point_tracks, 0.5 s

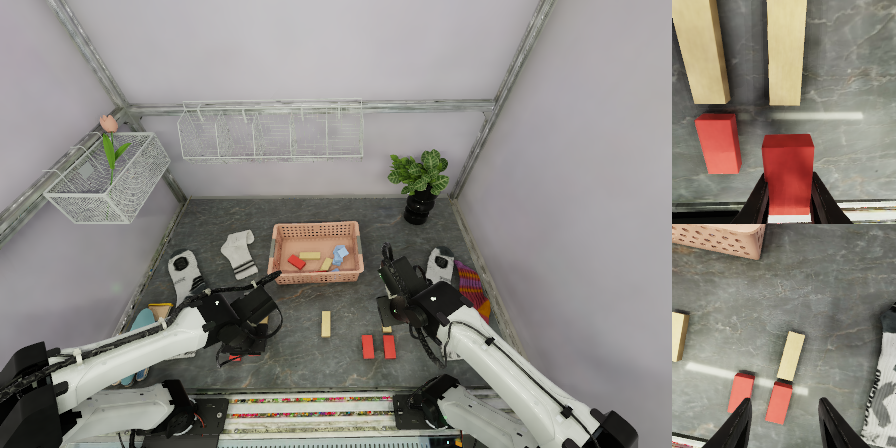R 141 217 672, -9 31 95, 97 -17 15, 50. L -214 321 688, 3 59 81, 100 -3 -2, 29. Camera 790, 0 -64 -77
0: (406.8, 307.9, 0.559)
1: (378.0, 311.3, 0.667)
2: (403.4, 305.4, 0.677)
10: (239.7, 334.1, 0.591)
11: (263.9, 345.2, 0.688)
12: (245.6, 345.7, 0.688)

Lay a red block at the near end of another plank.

0: (406.6, 307.4, 0.558)
1: (377.8, 310.8, 0.667)
2: (403.2, 304.9, 0.677)
10: (239.4, 336.2, 0.594)
11: (257.0, 347.6, 0.690)
12: (249.5, 347.7, 0.690)
